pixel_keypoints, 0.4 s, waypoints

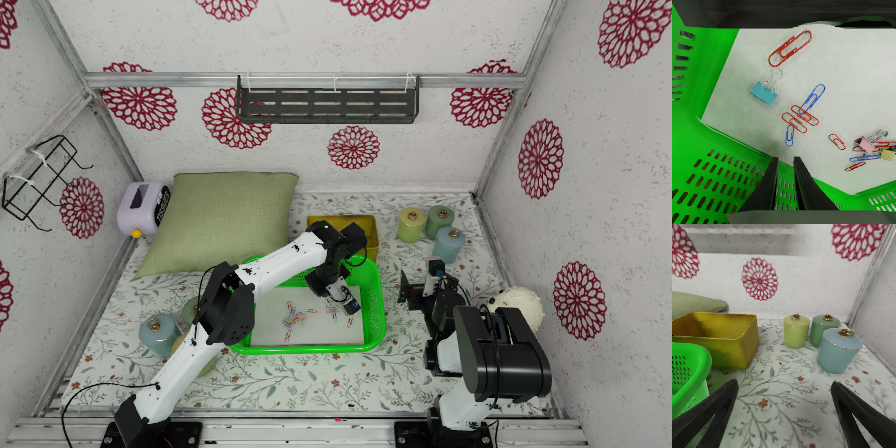R 217 127 887, -8 -62 78, 100 -6 5, 93. L -26 180 939, -6 59 80, -77 48 -41, 19. Camera 861, 1 -67 -75

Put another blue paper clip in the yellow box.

R598631500 L493576524483615516496602521
